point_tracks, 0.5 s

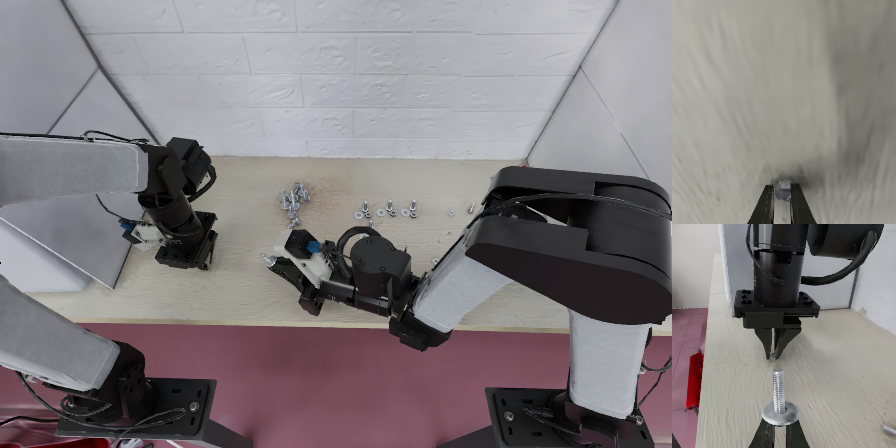R -96 66 560, -92 -20 34, 35 -81 47, 9. L -241 71 642, 3 60 80, 17 -79 59, 12. Camera 569, -1 -60 -80
0: (345.6, 284.7, 0.519)
1: (272.1, 273.0, 0.553)
2: (279.9, 257.4, 0.567)
10: (178.8, 223.4, 0.546)
11: (207.8, 255.3, 0.651)
12: (201.1, 270.2, 0.633)

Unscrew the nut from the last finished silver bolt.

0: (345.7, 285.0, 0.520)
1: (273.4, 270.9, 0.556)
2: (278.8, 260.1, 0.566)
10: (178.7, 223.4, 0.546)
11: (205.4, 257.9, 0.648)
12: (201.1, 267.2, 0.636)
